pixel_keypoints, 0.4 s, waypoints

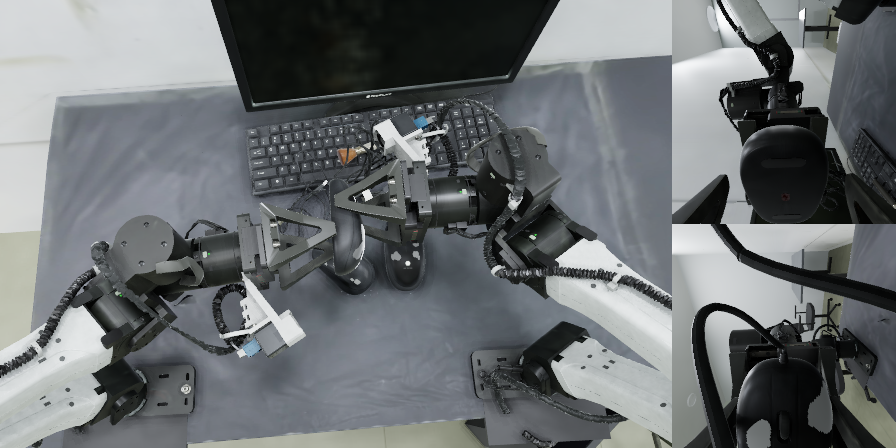R 12 -16 594, -100 8 3, 5 32 95, 59. L -12 20 583, 99 -16 4, 1 30 95, 82. Camera 821, 0 -31 -95

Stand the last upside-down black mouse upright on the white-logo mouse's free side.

R641459484532456516538489496 L328564495435529515424487510
